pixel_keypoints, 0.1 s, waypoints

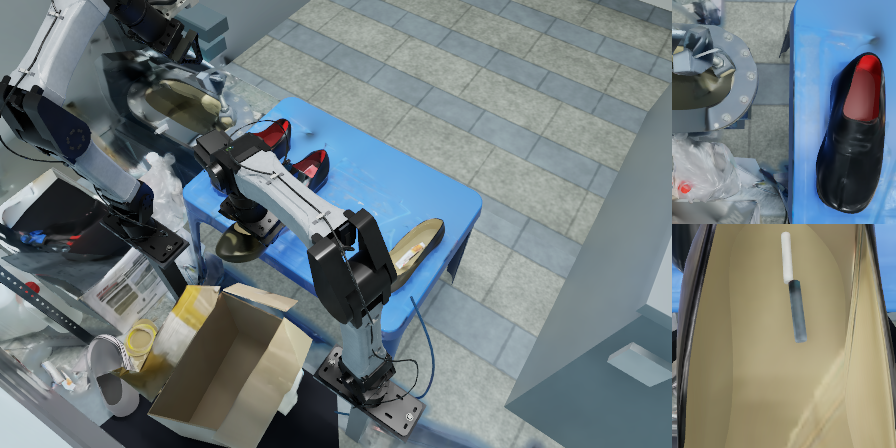R -149 8 910, 0 41 91, 80 54 -24, 71. L -319 -357 965, 27 14 95, 83 47 -31, 92. Camera 943, 2 -54 -84

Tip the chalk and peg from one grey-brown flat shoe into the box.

R380485455374517450394543462 L308194500
